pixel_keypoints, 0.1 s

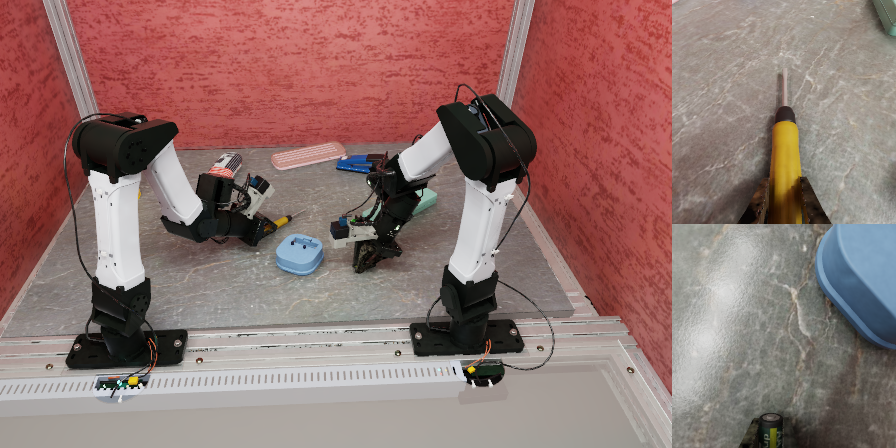R 50 89 1069, -47 79 40, -38 -59 72, 13. L -154 5 1174, 60 5 80, 72 40 -57, 19. Camera 732, 0 -80 -61

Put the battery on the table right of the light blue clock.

R553499498527572496521561492 L394499500435503507429498498
